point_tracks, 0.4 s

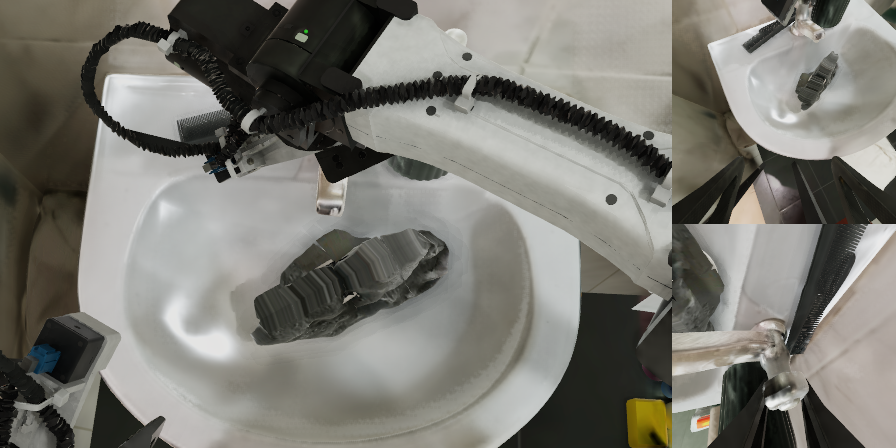R 18 -101 658, 18 -15 97, -42 -90 -6, 32. L -172 129 564, 32 -32 89, 87 47 -15, 87. Camera 663, 0 -28 -96
0: (331.3, 105.1, 0.542)
1: (370.0, 133.4, 0.660)
2: (344.4, 77.7, 0.657)
10: (-20.9, 507.4, 0.457)
11: (161.4, 437.9, 0.556)
12: (40.0, 364.0, 0.572)

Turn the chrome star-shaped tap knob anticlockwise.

0: (324.1, 107.6, 0.537)
1: (353.9, 118.2, 0.655)
2: (334.3, 104.0, 0.655)
10: (-20.7, 507.4, 0.457)
11: (162.2, 438.6, 0.556)
12: (39.5, 363.8, 0.572)
